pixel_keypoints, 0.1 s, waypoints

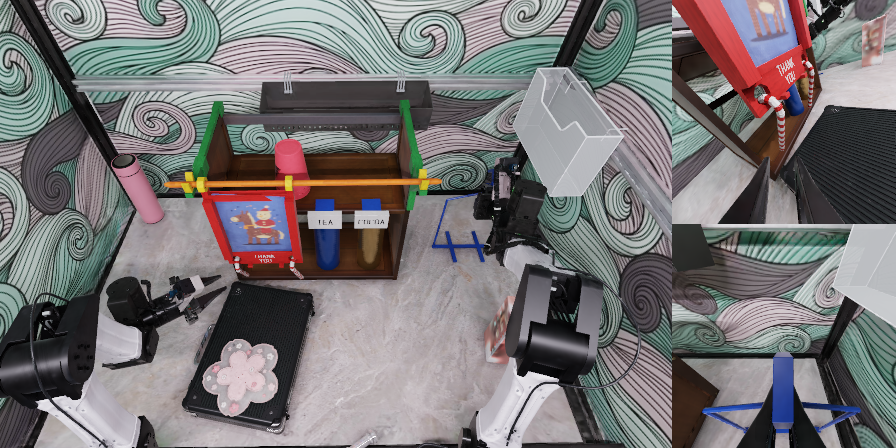R 361 -84 928, 0 -55 83, 100 0 0, 12. L -264 135 870, 81 -37 45, 50 84 -20, 26. Camera 880, -1 -65 -76

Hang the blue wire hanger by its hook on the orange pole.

R672479475649438477657438477 L329628500387602501379579499
